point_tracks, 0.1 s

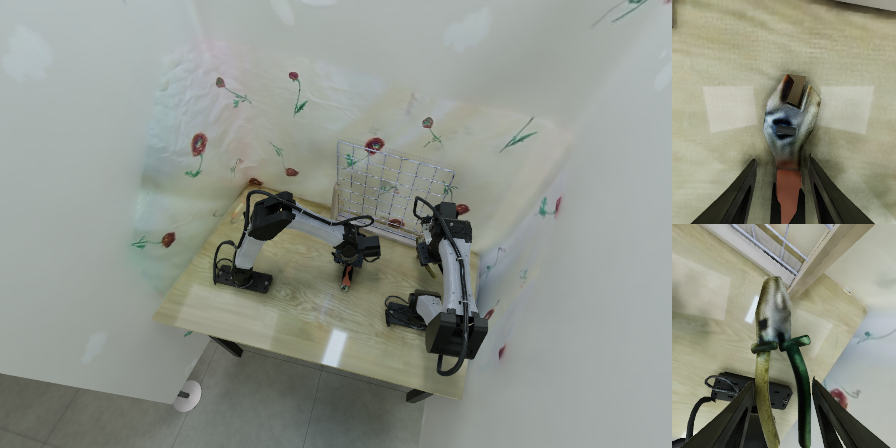R 305 112 937, 11 39 91, 98 -20 -4, 56. L 51 133 1104, 6 28 96, 98 19 -12, 50. Camera 989, 0 -58 -81
0: (439.3, 247.2, 0.828)
1: (419.7, 261.4, 0.939)
2: (443.3, 256.8, 0.936)
10: (348.8, 253.5, 0.989)
11: (358.6, 261.2, 1.100)
12: (340.4, 257.5, 1.108)

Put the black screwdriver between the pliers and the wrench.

0: (426.8, 249.2, 0.853)
1: (414.8, 260.3, 0.965)
2: (425.7, 259.4, 0.962)
10: (349.0, 250.3, 0.973)
11: (358.9, 258.7, 1.084)
12: (340.4, 254.9, 1.092)
